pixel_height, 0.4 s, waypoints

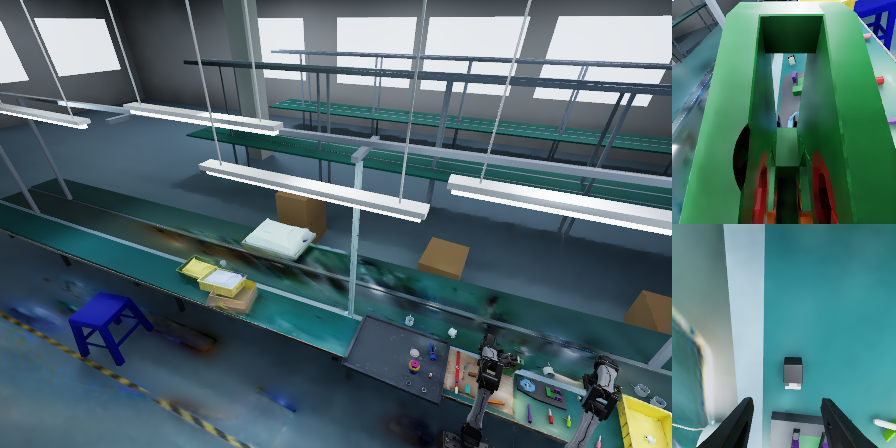R 1357 1676 933, 8 100 2, -33 4 -94, 55. L 979 1616 1051, 88 44 -18, -33 29 -90, 27. Camera 1754, 0 54 84, 100 0 0

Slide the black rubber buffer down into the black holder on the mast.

R586395060495502500499 L512365164501502494473
